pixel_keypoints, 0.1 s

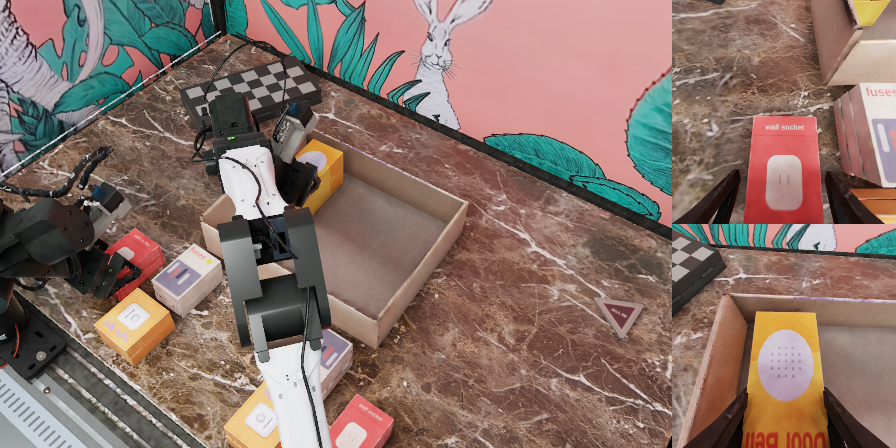R -60 -78 1038, 42 -1 91, 83 41 -38, 61. L -332 55 961, 41 9 91, 79 46 -40, 76. Camera 813, 0 -65 -76

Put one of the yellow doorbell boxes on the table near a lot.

R425419498445414497482440500 L219549500305578499262530501
